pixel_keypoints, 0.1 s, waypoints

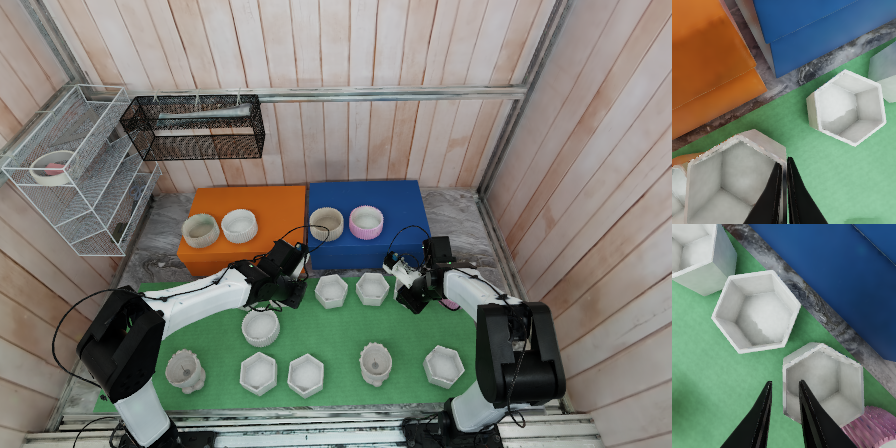R 177 188 928, -33 33 88, 68 -56 46, 30. L -108 173 921, 22 24 95, 90 33 -29, 4. Camera 885, -1 -64 -77

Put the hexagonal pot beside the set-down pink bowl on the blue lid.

R588595516557618513570596516 L442595500462601501456597499
